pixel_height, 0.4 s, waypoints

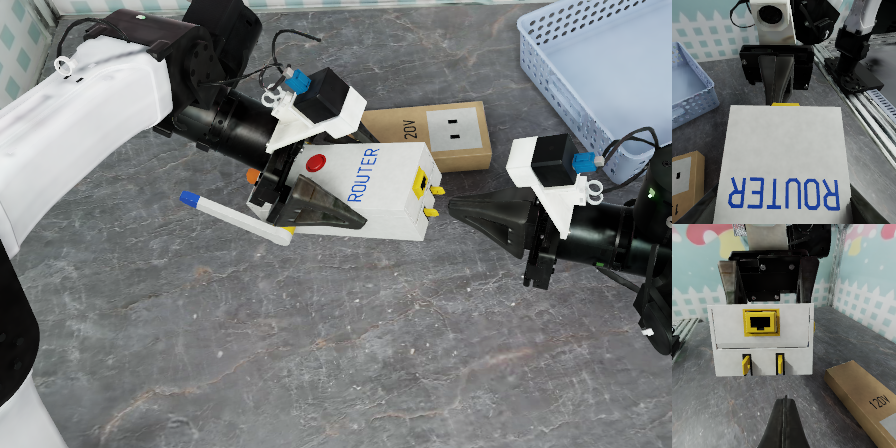R 73 531 294, -94 10 33, 33 1 94, 0. L -23 504 312, 86 43 -27, -30 -1 -96, 72. Camera 713, -8 88 47, 100 9 0

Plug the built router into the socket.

R468213183500499499500 L360183209500500500459
